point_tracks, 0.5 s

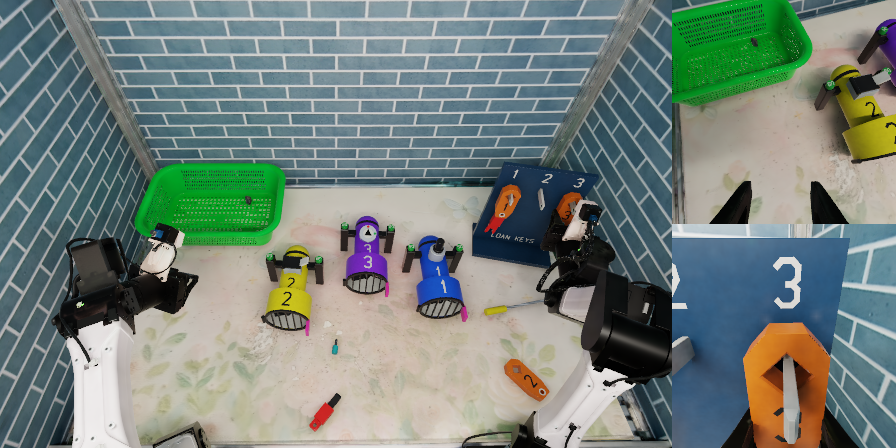R 538 -20 925, 22 -77 60, 97 16 -15, 40. L -297 103 764, 24 -12 96, 95 25 -20, 40. Camera 886, 0 -63 -78
0: (571.7, 257.5, 0.853)
1: (551.2, 213.6, 0.929)
2: (578.3, 217.7, 0.920)
10: (138.6, 294.8, 0.649)
11: (196.6, 281.1, 0.758)
12: (169.8, 272.5, 0.771)

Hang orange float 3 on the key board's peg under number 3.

0: (571.1, 257.7, 0.855)
1: (547.5, 213.1, 0.932)
2: (581.7, 218.4, 0.920)
10: (138.5, 294.7, 0.649)
11: (196.7, 281.1, 0.758)
12: (169.7, 272.4, 0.771)
